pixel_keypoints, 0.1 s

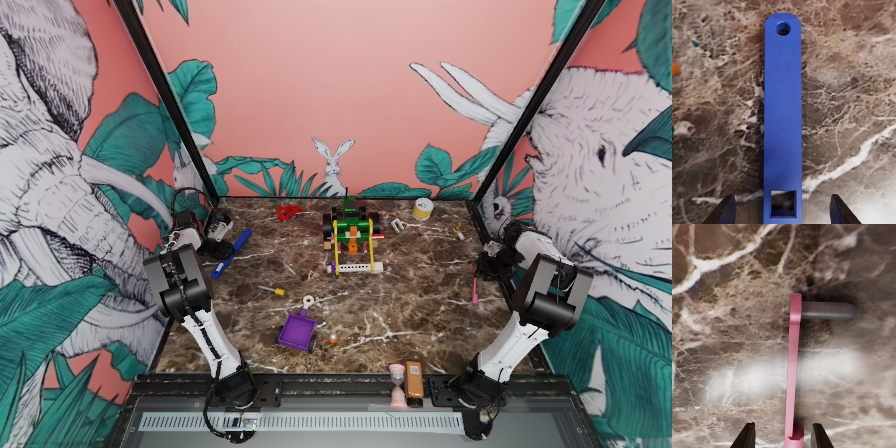R 493 180 929, -14 57 81, 93 35 -9, 30. L -400 93 990, 17 20 97, 93 29 -23, 52. Camera 880, 2 -63 -77

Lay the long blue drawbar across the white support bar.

R666555500639576499650583499 L370532500398542501384535499
